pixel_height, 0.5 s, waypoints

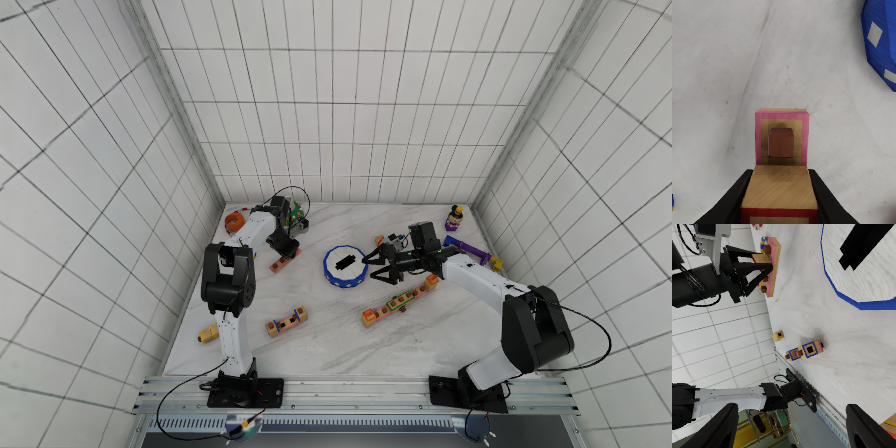R 106 712 432, -89 45 8, 43 89 -18, 70. L -163 805 547, 15 98 14, 76 -2 -65, 31. Camera 893, 0 76 65, 100 0 0

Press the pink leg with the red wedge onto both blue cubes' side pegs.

R370268181500500500501 L290300132505539497469
